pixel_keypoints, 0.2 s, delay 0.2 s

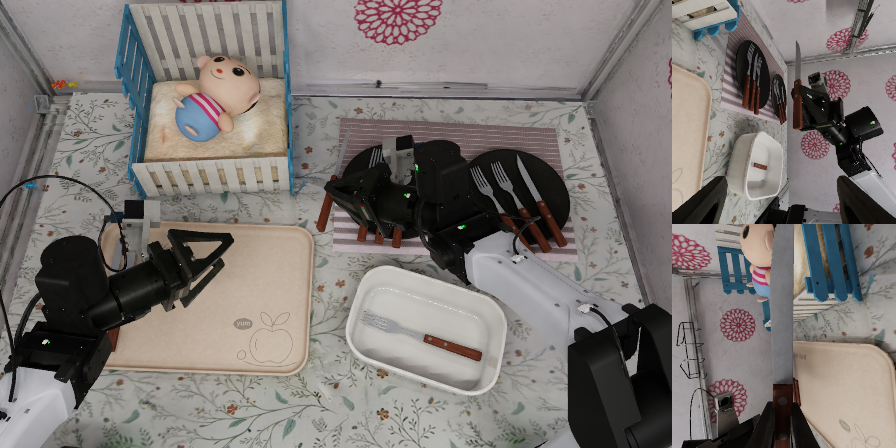R 0 -52 779, -82 -23 52, 34 54 77, 13. L -160 40 705, 78 -37 51, 34 -44 -84, 80. Camera 858, 3 -45 -89

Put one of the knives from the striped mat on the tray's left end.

R573501460488466419489477412 L309615473401540419406588446
